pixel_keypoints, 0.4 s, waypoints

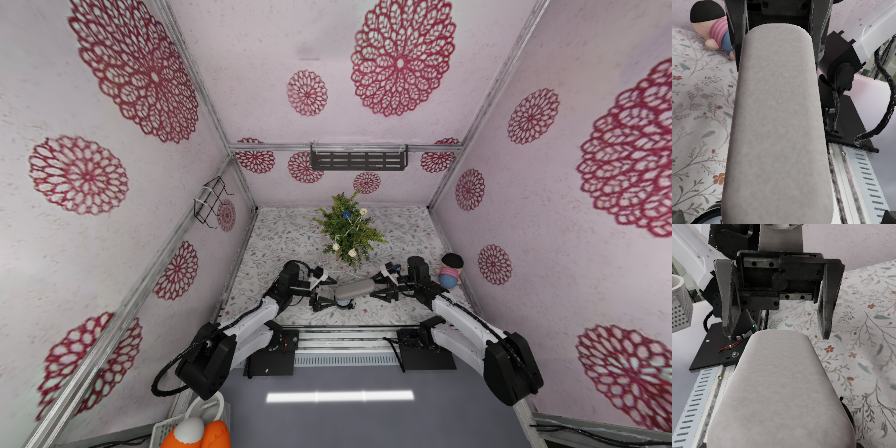R 138 244 723, -98 16 9, -2 -57 82, 56. L -9 264 728, 98 16 10, 0 56 -83, 89. Camera 892, 1 -64 -77

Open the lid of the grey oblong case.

R567588500537605508534584495 L474596502505621501504581512
